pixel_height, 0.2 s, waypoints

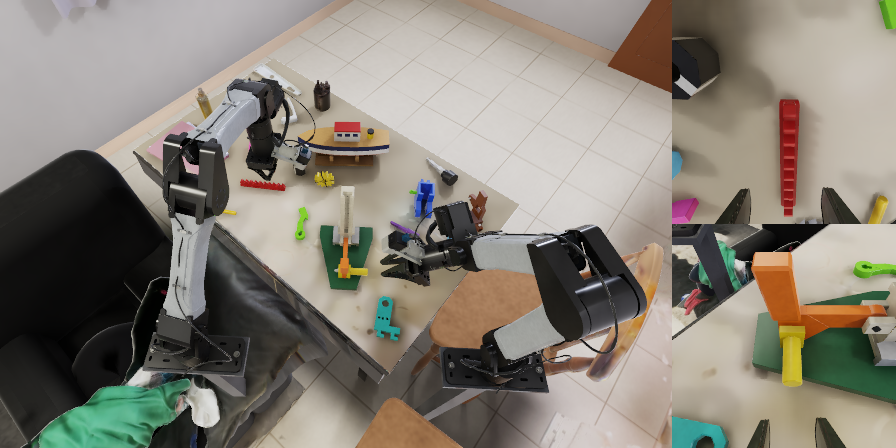R 108 803 382, -84 54 3, 4 0 100, 28. L -177 785 650, 0 100 1, -15 1 -99, 42. Camera 857, 0 85 53, 100 1 0

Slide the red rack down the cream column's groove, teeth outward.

R386268054501500500501 L270175056500500500501
